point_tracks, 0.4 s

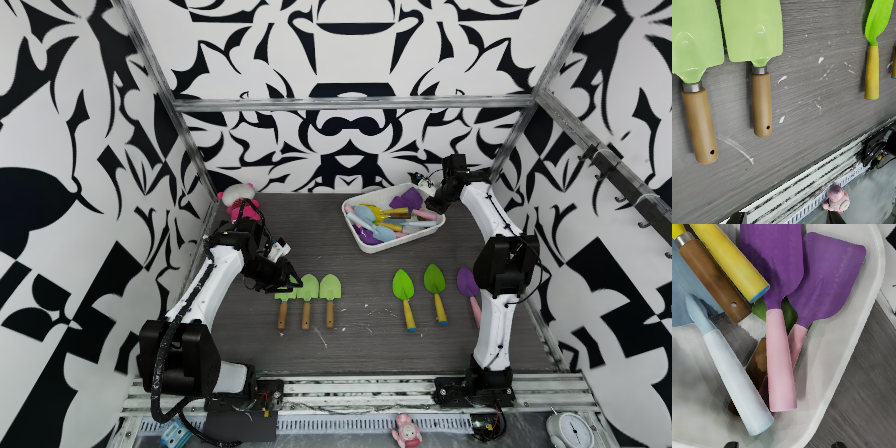R 336 -75 984, -5 15 99, 61 -77 15, 43. L -115 169 777, 64 49 60, 77 -41 -49, 38. Camera 884, 0 -63 -78
0: (448.2, 193.6, 0.866)
1: (427.8, 209.5, 0.979)
2: (438.1, 195.6, 0.989)
10: (258.9, 268.5, 0.705)
11: (301.5, 282.5, 0.763)
12: (286.7, 288.9, 0.791)

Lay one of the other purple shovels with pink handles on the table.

0: (445.7, 194.7, 0.880)
1: (427.0, 212.4, 0.992)
2: (436.6, 198.3, 1.003)
10: (258.9, 268.5, 0.705)
11: (301.5, 282.6, 0.763)
12: (286.7, 288.9, 0.791)
